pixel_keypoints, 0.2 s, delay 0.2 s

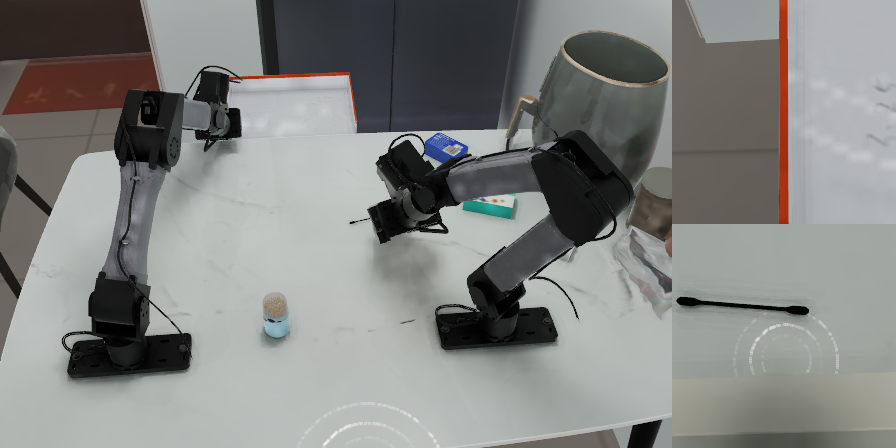R 114 -2 1329, -19 21 96, 92 -30 25, 78. L -263 -227 1642, 0 -6 100, 100 -6 0, 3. Camera 967, -2 -73 -68

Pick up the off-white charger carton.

R587468495558549472596518483 L380350500392356500385357500
